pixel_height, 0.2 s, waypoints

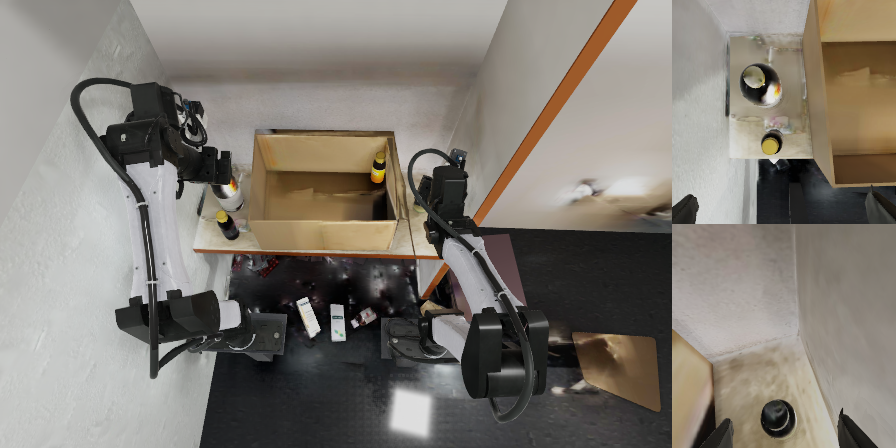R 247 735 494, 21 53 82, 95 8 -29, 56. L -271 595 433, 1 89 46, 100 1 -5, 92. Camera 1269, -1 89 46, 100 1 0

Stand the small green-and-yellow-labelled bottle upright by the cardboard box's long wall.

R430194491501482491501 L205171674
